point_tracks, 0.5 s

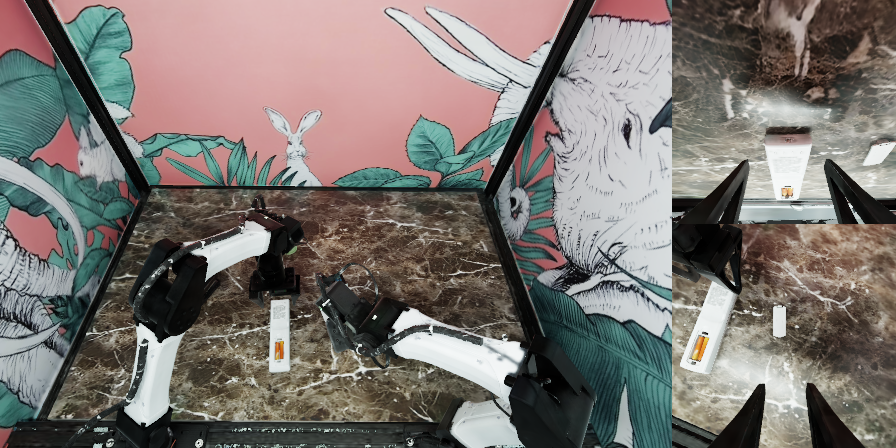R 20 229 814, -19 23 96, 93 -29 25, 39. L -148 198 928, 2 77 63, 100 -7 5, 74. Camera 882, 1 -63 -77
0: (358.3, 329.3, 0.700)
1: (332.8, 331.5, 0.807)
2: (357.2, 322.0, 0.822)
10: (271.6, 269.1, 0.852)
11: (296.5, 300.2, 0.930)
12: (259.5, 303.3, 0.926)

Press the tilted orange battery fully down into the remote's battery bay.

0: (358.3, 329.3, 0.700)
1: (332.7, 331.5, 0.807)
2: (357.3, 322.0, 0.822)
10: (257.6, 261.2, 0.783)
11: (289.6, 290.0, 0.869)
12: (250.6, 295.2, 0.869)
